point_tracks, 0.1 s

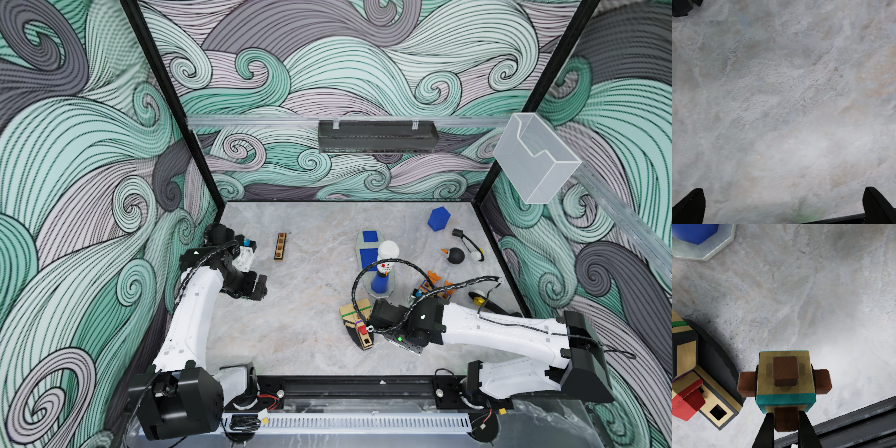R 174 302 750, 3 40 91, 89 40 -20, 13. L -250 183 766, 4 45 89, 99 13 -11, 98. Camera 869, 0 -66 -75
0: (408.5, 331.8, 0.641)
1: (393.6, 330.8, 0.754)
2: (404.8, 336.5, 0.747)
10: (230.4, 277.4, 0.659)
11: (267.0, 292.4, 0.760)
12: (227.2, 285.9, 0.773)

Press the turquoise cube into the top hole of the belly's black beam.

0: (403.8, 339.5, 0.626)
1: (390.7, 329.7, 0.744)
2: (397.8, 332.0, 0.742)
10: (230.4, 277.4, 0.659)
11: (267.1, 292.4, 0.760)
12: (227.2, 285.9, 0.773)
